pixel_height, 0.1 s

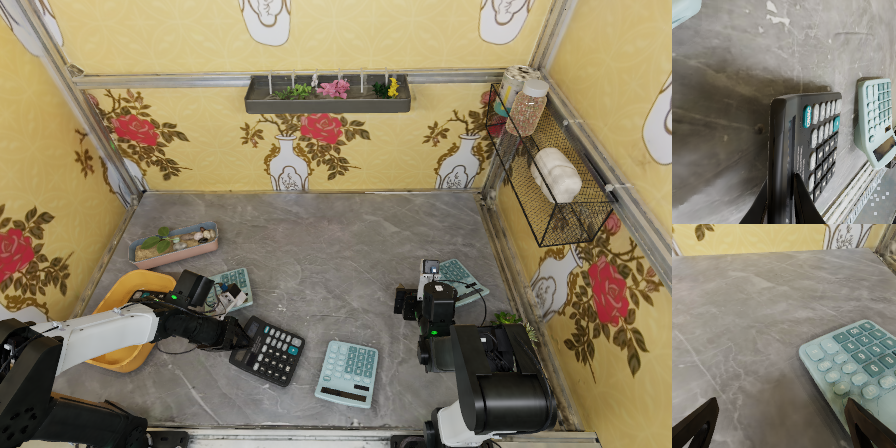R 186 797 490, 1 48 88, 100 4 -3, 93. L -228 811 363, 64 77 6, 76 -61 -22, 15. Camera 859, -2 75 67, 100 3 0

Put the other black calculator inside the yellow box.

R420289062 L242343057497495511485
